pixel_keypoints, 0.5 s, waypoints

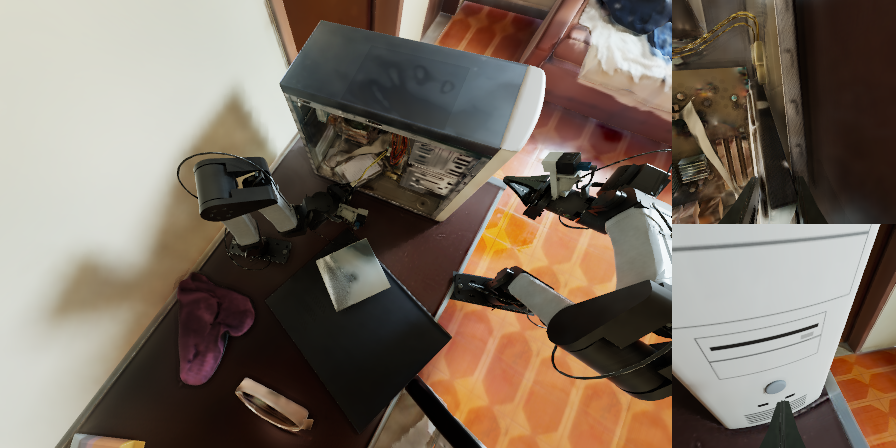R 409 -103 544, -65 -52 55, 69 -71 15, 0. L 50 -115 744, 66 -58 47, -14 52 84, 26. Camera 713, -11 -29 -95

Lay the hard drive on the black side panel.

R733470500669440500674431501 L486479479512446447513440474
